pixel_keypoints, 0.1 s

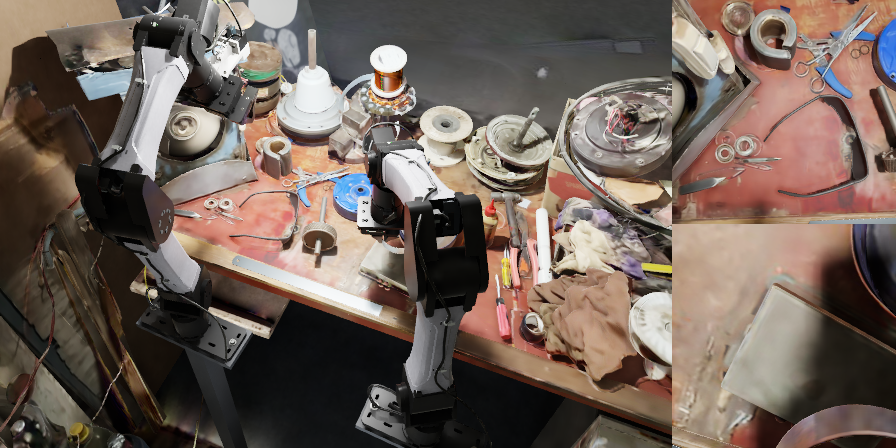R 91 24 1139, 1 52 86, 100 3 -3, 5. L -195 -207 1057, 19 22 96, 90 34 -25, 92. Camera 999, 0 -64 -77

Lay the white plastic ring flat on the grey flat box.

R546489525537535523547537523 L365283500
